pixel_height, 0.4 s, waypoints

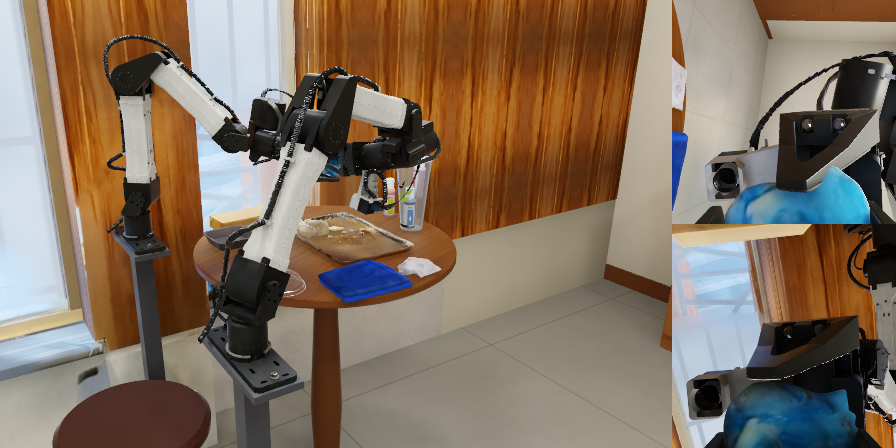R 2 300 1284, -74 25 62, -66 -15 -73, 58. L 1 304 1292, 92 18 -36, 17 -98 -4, 66. Camera 518, 0 32 95, 100 0 0

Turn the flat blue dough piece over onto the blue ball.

R337163217500500500495 L336163216499500499481
